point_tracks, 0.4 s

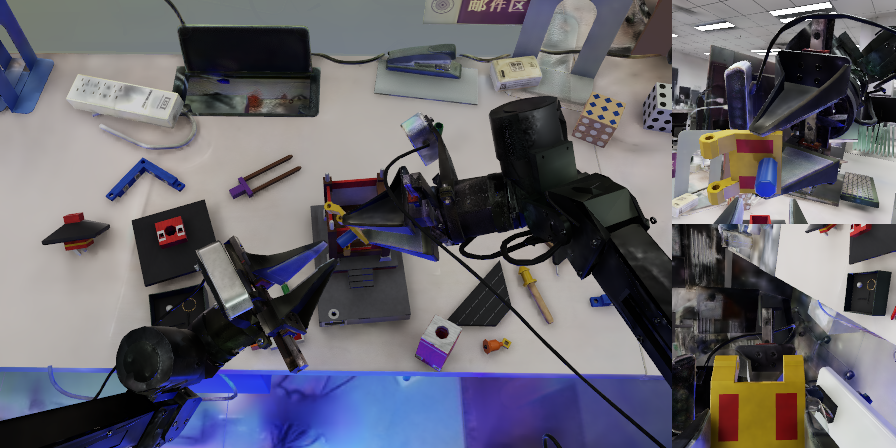R 27 3 631, -93 16 32, 36 33 87, 43. L -15 34 634, 79 -61 -12, 49 73 -49, 25. Camera 862, -1 -48 -88
0: (481.1, 207.2, 0.592)
1: (351.6, 216.6, 0.604)
2: (371.7, 237.1, 0.659)
10: (231.6, 326.8, 0.648)
11: (332.2, 274.5, 0.623)
12: (311.5, 241.6, 0.645)

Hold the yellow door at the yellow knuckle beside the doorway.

0: (481.2, 207.1, 0.592)
1: (353.6, 218.5, 0.609)
2: (370.2, 235.4, 0.654)
10: (241.4, 316.9, 0.648)
11: (343.5, 265.0, 0.624)
12: (322.0, 232.0, 0.646)
